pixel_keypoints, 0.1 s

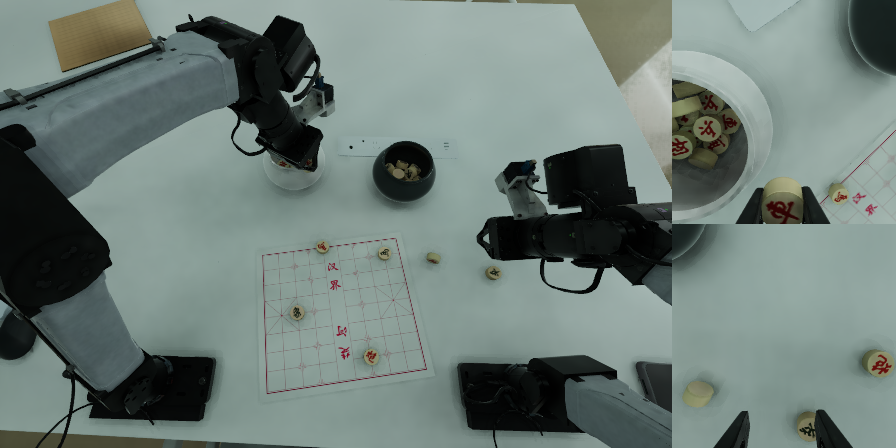R 284 25 506, -7 7 100, 100 -5 7, 43. L -55 -115 534, 27 31 91, 79 46 -39, 25. Camera 561, -1 -40 -92

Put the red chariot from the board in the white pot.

R719547508649535511686534503 L435324519473393517460386509
